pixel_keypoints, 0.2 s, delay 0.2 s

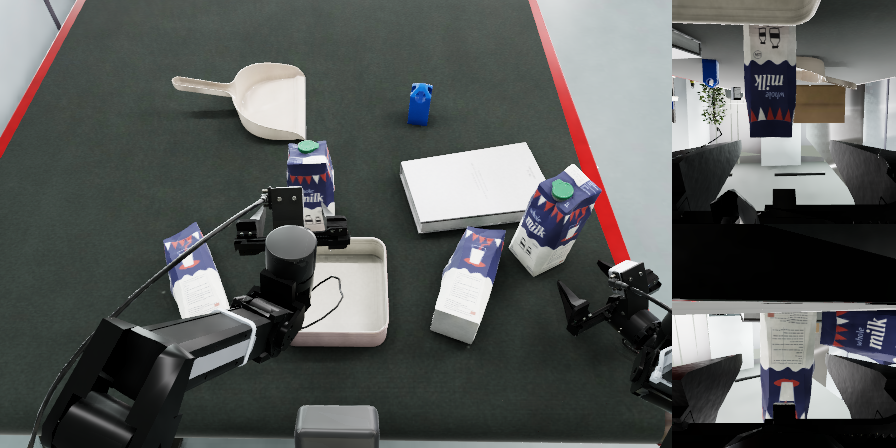R 416 88 920, -43 -60 67, -90 38 -24, 85. L -65 -22 852, -2 -64 77, -100 4 0, 85. Camera 853, -3 -60 -80

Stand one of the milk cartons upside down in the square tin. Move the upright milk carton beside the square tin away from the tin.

R799654513765561513718598511 L468540525437467523501463523
